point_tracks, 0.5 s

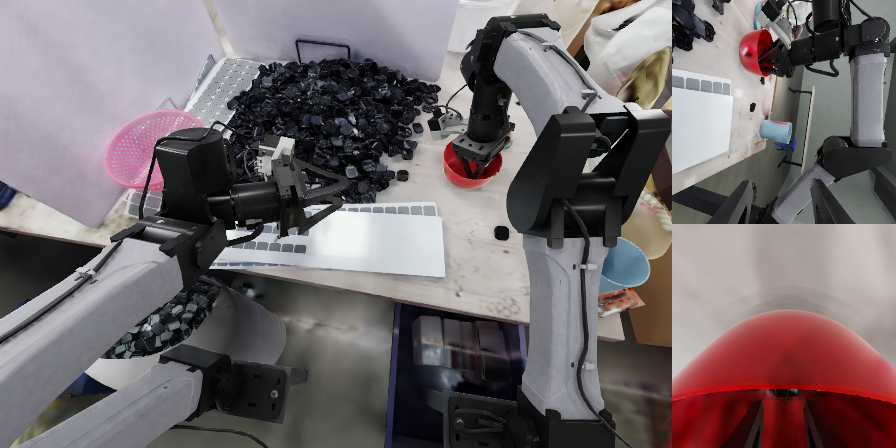R 288 -113 604, 21 59 78, 73 -63 28, 31. L 0 -45 430, 94 -16 30, 18 -52 -84, 44. Camera 553, -8 -44 -90
0: (487.3, 117.6, 0.511)
1: (468.9, 176.0, 0.597)
2: (483.8, 161.7, 0.611)
10: (251.7, 204.6, 0.394)
11: (340.2, 178.8, 0.403)
12: (332.3, 205.5, 0.457)

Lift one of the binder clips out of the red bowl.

0: (488.2, 124.3, 0.518)
1: (469.9, 181.7, 0.602)
2: (484.9, 167.5, 0.617)
10: (251.8, 204.6, 0.394)
11: (340.2, 178.7, 0.403)
12: (332.4, 205.5, 0.457)
